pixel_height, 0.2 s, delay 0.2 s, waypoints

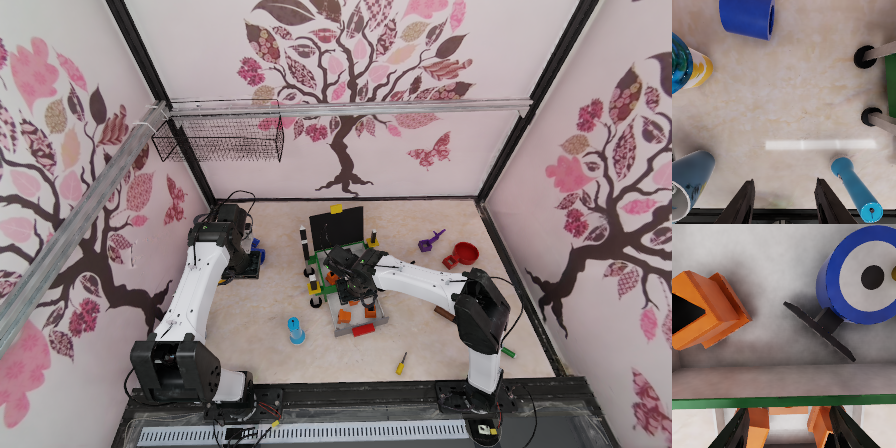R 47 796 394, -6 97 25, 97 -1 26, 61. L -248 687 399, -1 98 22, 100 1 1, 42. Camera 888, -1 77 64, 100 1 0

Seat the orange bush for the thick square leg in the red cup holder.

R377291126500499499501 L263288209498497499499
